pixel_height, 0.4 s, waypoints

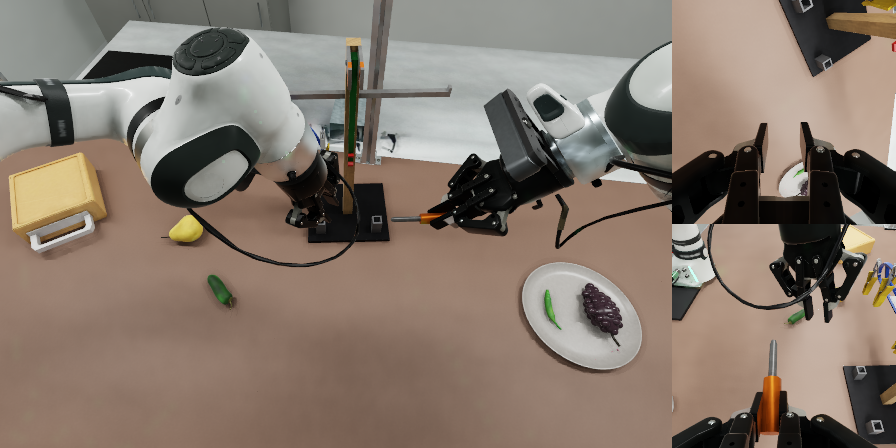R 153 444 320, -69 73 -1, -2 0 100, 17. L -15 510 386, 29 94 19, 43 -31 85, 30. Camera 839, 0 82 57, 100 0 0

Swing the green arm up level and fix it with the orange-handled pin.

R474213427500500500483 L342197314521528524501
